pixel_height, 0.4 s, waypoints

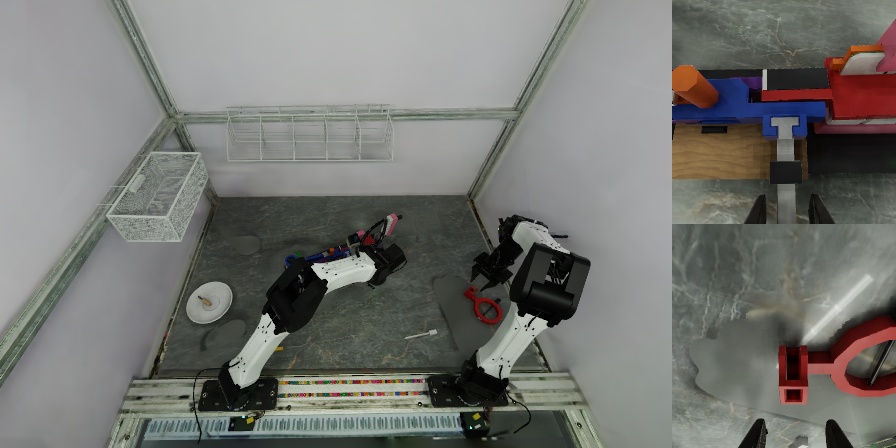R 468 798 411, -21 97 -15, 60 0 -80, 35. L 69 809 485, -28 73 62, 92 2 40, 26. Camera 871, 1 77 64, 100 -1 0

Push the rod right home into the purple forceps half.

R478284073500499500499 L354262082505499499499
